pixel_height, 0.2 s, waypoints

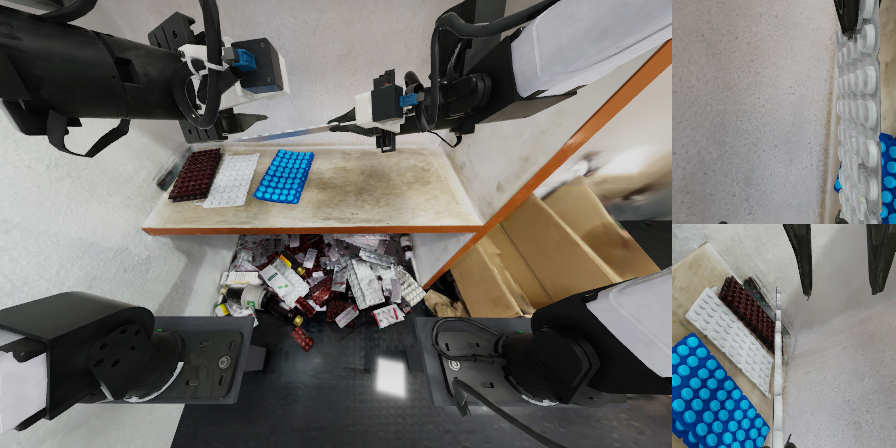R 0 159 311, -98 19 9, -11 -84 54, 4. L -115 113 295, 47 41 78, 8 86 -51, 41. Camera 688, -1 81 58, 100 1 0

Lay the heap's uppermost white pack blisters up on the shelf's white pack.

R339119535505502500496 L253098575500500500501
